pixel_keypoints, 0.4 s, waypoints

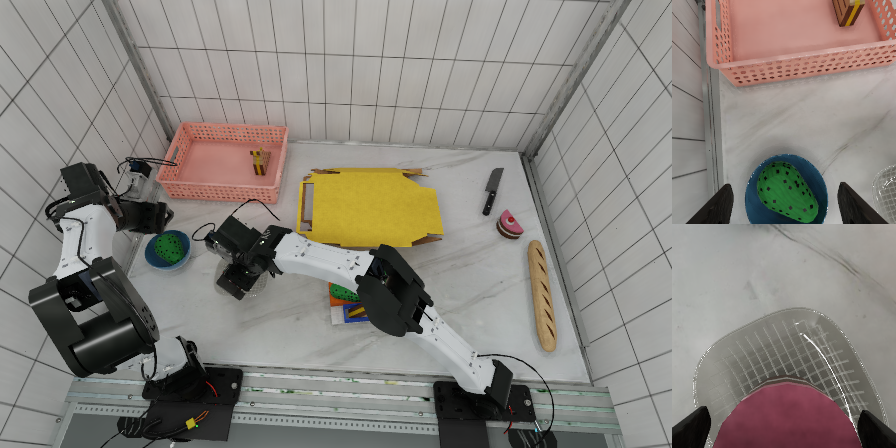R -230 116 899, -44 29 85, 46 -74 49, 91. L -414 -26 855, 12 -9 99, 98 17 -10, 74. Camera 856, 1 -56 -83

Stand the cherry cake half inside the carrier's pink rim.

R430532455400581456429522463 L286489500343490500302479501
